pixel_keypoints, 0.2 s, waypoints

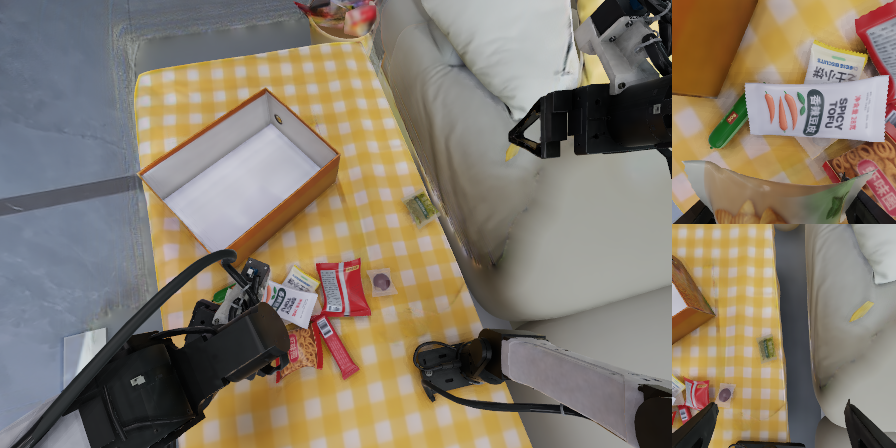R 265 -113 394, -19 -13 97, 98 -13 17, 92. L -141 153 501, 3 -3 100, 93 36 -2, 78. Camera 612, 9 -34 -93

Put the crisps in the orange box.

R831331500 L376693460438658469382624470
